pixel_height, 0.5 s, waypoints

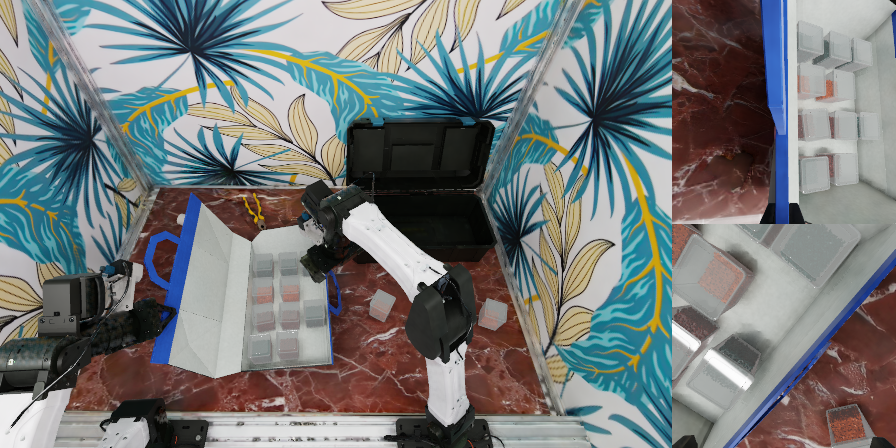R -9 712 434, -13 99 8, 75 4 66, 86. L -315 639 286, 34 73 60, 88 -47 7, 5. Camera 884, 1 78 62, 100 -1 0

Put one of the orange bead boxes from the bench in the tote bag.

R364273177491580496501 L169313245500500500495
